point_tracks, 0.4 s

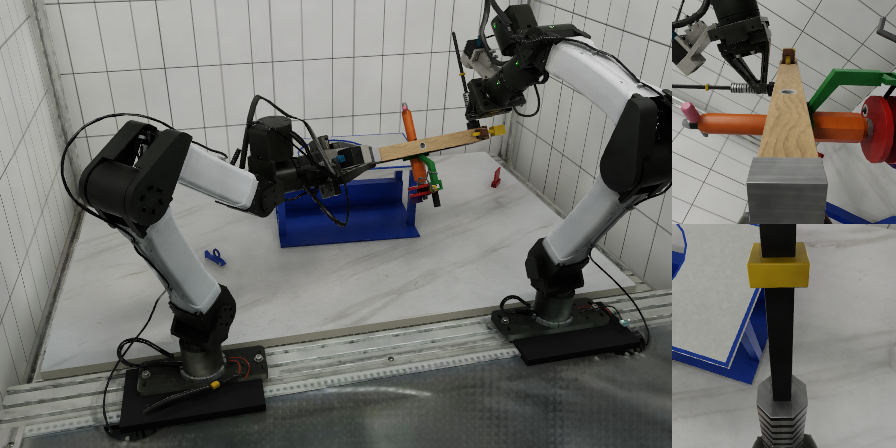R 267 -214 1178, -32 30 90, 89 -22 39, 13. L 54 -116 1073, 90 -23 37, 24 97 2, 24. Camera 685, 0 -87 -49
0: (508.9, 82.7, 1.069)
1: (466.4, 115.4, 1.171)
2: (480.3, 112.8, 1.184)
10: (304.4, 172.0, 1.028)
11: (369.6, 170.8, 1.073)
12: (363.8, 146.7, 1.072)

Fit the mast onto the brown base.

0: (504.1, 84.0, 1.065)
1: (459.9, 117.2, 1.163)
2: (467.7, 116.2, 1.172)
10: (305.6, 172.7, 1.028)
11: (369.5, 165.1, 1.072)
12: (366.8, 154.1, 1.072)
